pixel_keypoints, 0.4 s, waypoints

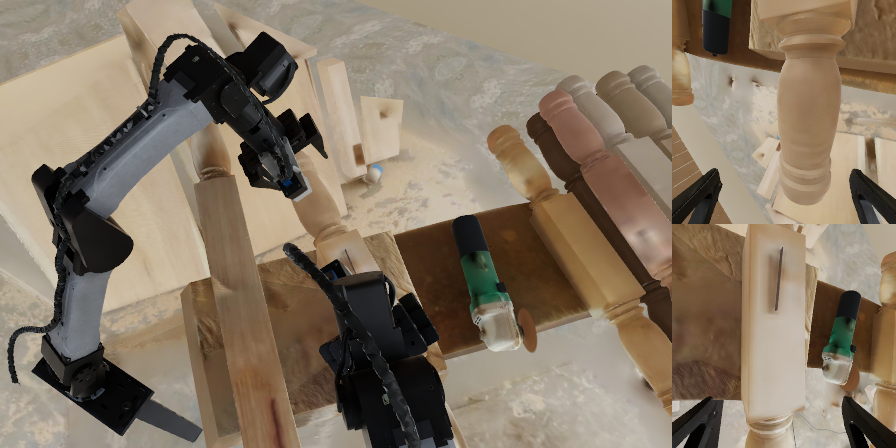R 59 142 668, 10 -5 99, 84 -53 -11, 93. L -61 -92 822, 46 44 77, -82 54 18, 93. Camera 912, 0 -49 -87

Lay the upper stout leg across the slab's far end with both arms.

R539692499506684500580619497 L417348488435440493490377487
